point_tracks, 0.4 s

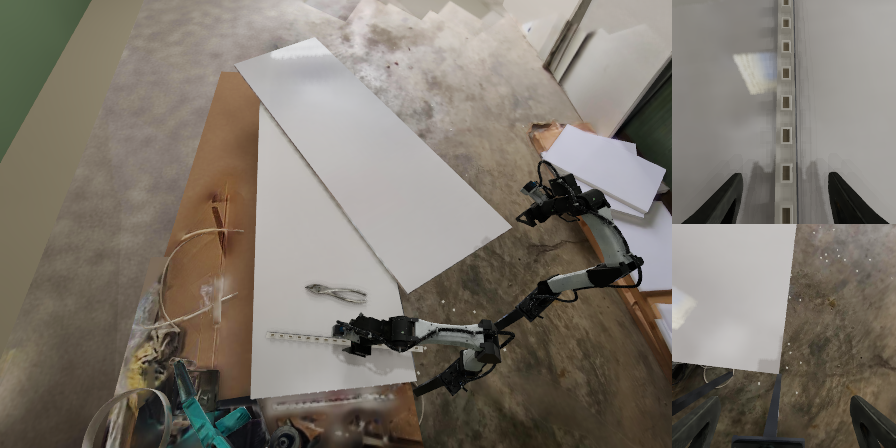R 736 -45 1299, -30 14 94, 78 -53 33, 94. L 35 391 1131, -64 35 68, 9 -85 52, 62. Camera 1402, 0 -52 -85
0: (555.0, 206.7, 1.186)
1: (517.6, 220.2, 1.281)
2: (535.3, 204.9, 1.318)
10: (371.8, 335.7, 1.049)
11: (347.2, 327.8, 1.152)
12: (345.5, 352.9, 1.110)

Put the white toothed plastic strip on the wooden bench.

10: (370.0, 337.3, 1.068)
11: (347.6, 330.2, 1.174)
12: (346.0, 354.6, 1.132)
